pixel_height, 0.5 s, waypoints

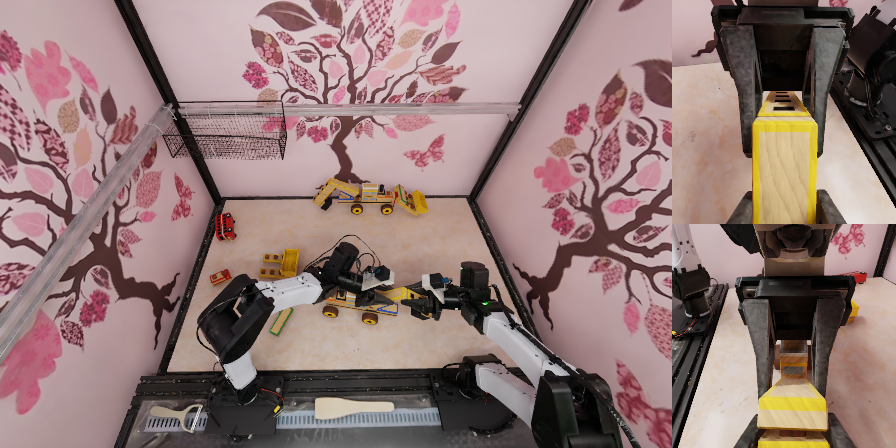R 195 715 325, -97 19 16, 16 -2 99, 31. L 152 730 333, 92 36 -17, -18 0 -98, 31. Camera 887, 0 77 63, 100 0 0

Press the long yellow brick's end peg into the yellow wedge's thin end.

R409297162498503500487 L388296156500499498486
